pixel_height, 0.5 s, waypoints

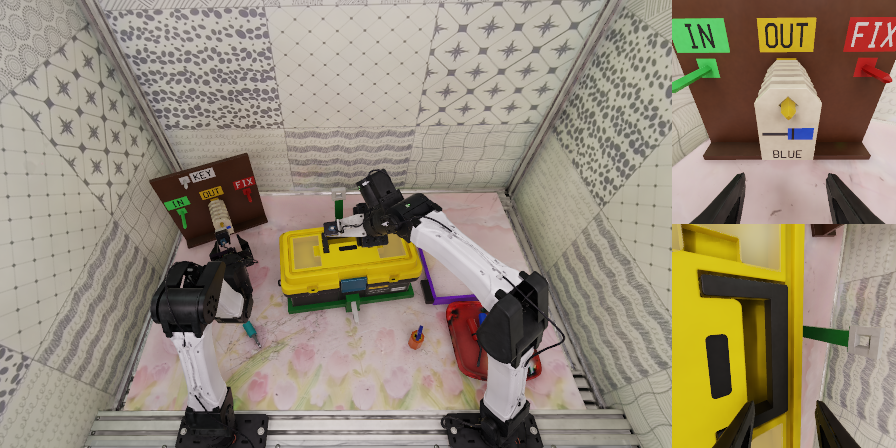R 44 671 519, -34 80 49, -11 -55 83, 45. L -336 801 573, -40 11 91, 92 1 40, 59. Camera 895, -2 78 62, 100 2 0

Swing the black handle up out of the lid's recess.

R354227215495499500499 L228242094500500500501
